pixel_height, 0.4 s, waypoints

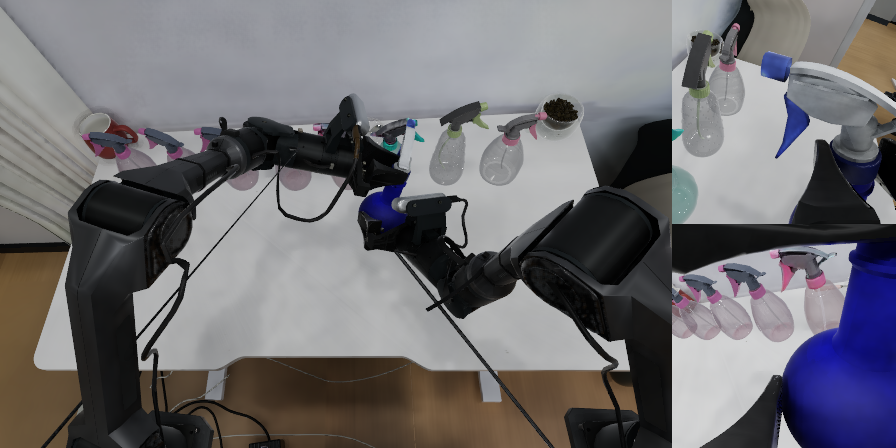R 24 672 369, -46 42 78, 87 39 30, 85. L 43 583 404, 91 40 0, 13 -29 -95, 33. Camera 850, -8 88 47, 100 10 0

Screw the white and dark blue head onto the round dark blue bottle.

R386214179501501501460 L395169267500500500516
